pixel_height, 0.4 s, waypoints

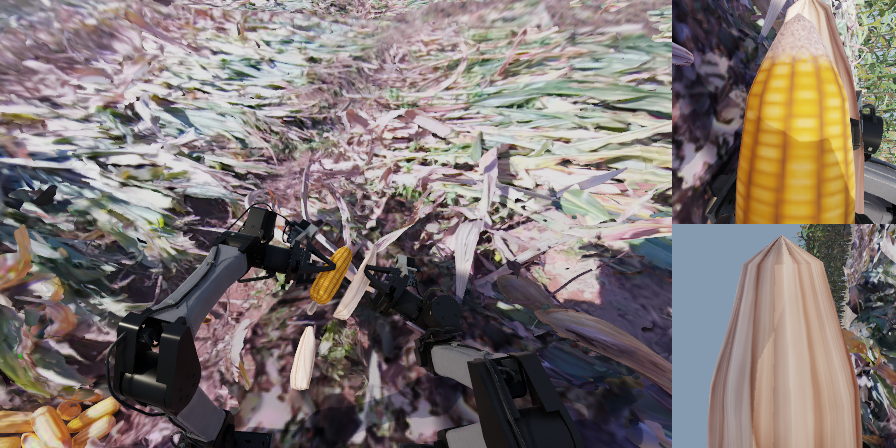R 58 585 417, -82 -23 52, -20 97 10, 57. L -25 575 423, 96 27 -8, 25 -95 -19, 52. Camera 1023, -1 71 71, 100 1 0

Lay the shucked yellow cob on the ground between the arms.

R363276438500500500493 L325269457494503494493
